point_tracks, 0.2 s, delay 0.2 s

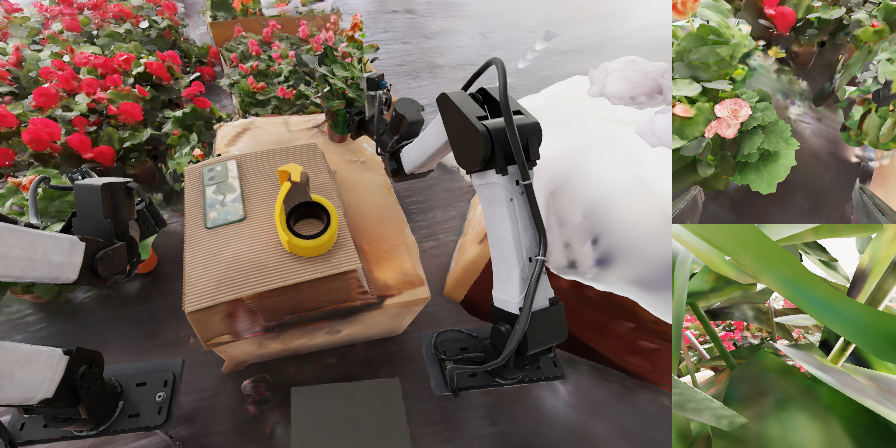R 20 -297 747, -68 -66 31, 73 -53 43, 41. L -419 -6 599, -52 -23 82, 79 -49 36, 89. Camera 790, 5 -58 -82
0: (379.6, 130.6, 0.710)
1: (335.2, 107.4, 0.734)
2: (352.9, 98.4, 0.761)
10: (118.4, 237.1, 0.500)
11: (150.6, 207.7, 0.619)
12: (92.3, 235.1, 0.579)

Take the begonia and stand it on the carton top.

0: (379.7, 130.8, 0.709)
1: (335.9, 107.2, 0.735)
2: (352.6, 98.7, 0.760)
10: (117.5, 249.5, 0.525)
11: (142.0, 221.8, 0.643)
12: (85.3, 252.6, 0.594)
